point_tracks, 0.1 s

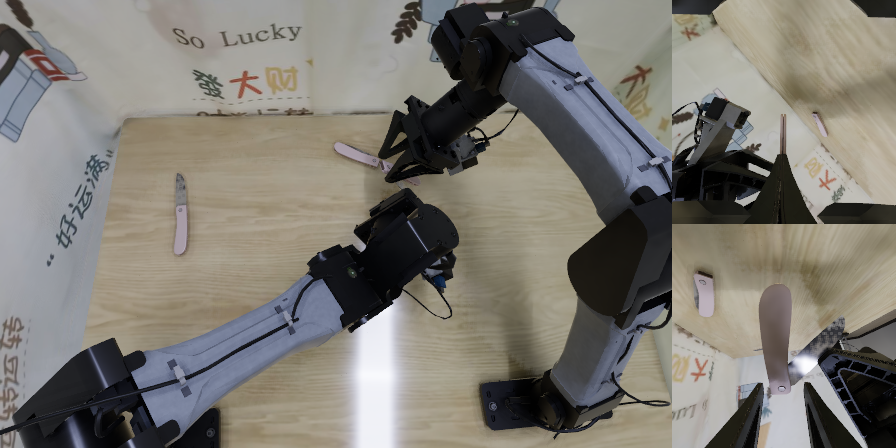R 81 -88 597, -63 47 62, 19 87 -46, 42. L 104 -42 605, 29 -58 76, -67 44 60, 2. Camera 705, 0 -30 -95
0: (454.7, 114.2, 0.523)
1: (384.6, 149.3, 0.612)
2: (395.0, 182.2, 0.583)
10: (389.5, 246.0, 0.514)
11: (398.8, 200.0, 0.612)
12: (409.8, 193.1, 0.599)

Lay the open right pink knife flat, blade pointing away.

0: (469.4, 104.5, 0.507)
1: (394.3, 140.0, 0.596)
2: (407.4, 174.8, 0.572)
10: (389.0, 247.4, 0.514)
11: (400.6, 200.9, 0.611)
12: (410.6, 194.6, 0.598)
